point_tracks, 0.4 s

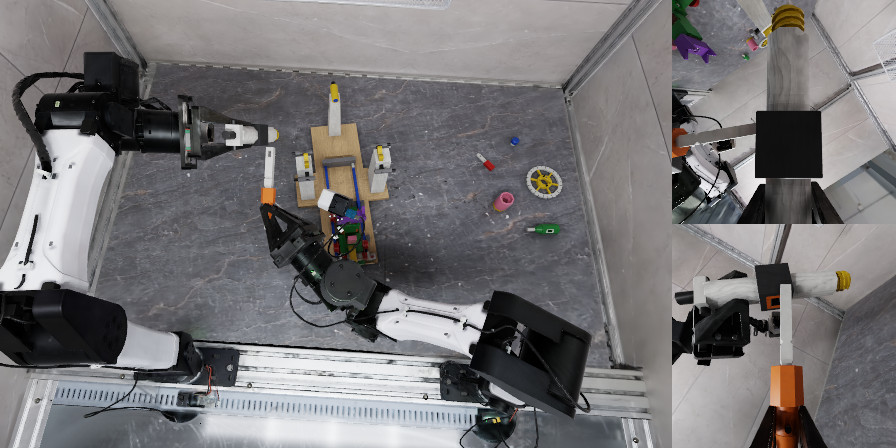R -109 -21 633, -65 -75 14, 28 -6 96, 16. L -145 -137 583, 95 -4 32, 4 -97 -22, 28. Camera 829, 1 -34 -94
0: (316.5, 266.7, 0.616)
1: (265.8, 211.9, 0.616)
2: (275.3, 211.4, 0.650)
10: (156.4, 132.0, 0.545)
11: (241.8, 119.3, 0.578)
12: (242.3, 151.0, 0.588)

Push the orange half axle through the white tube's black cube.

0: (316.4, 246.5, 0.608)
1: (266.7, 192.0, 0.617)
2: (272.2, 192.2, 0.636)
10: (163.4, 135.4, 0.546)
11: (248.6, 130.1, 0.582)
12: (248.2, 152.3, 0.587)
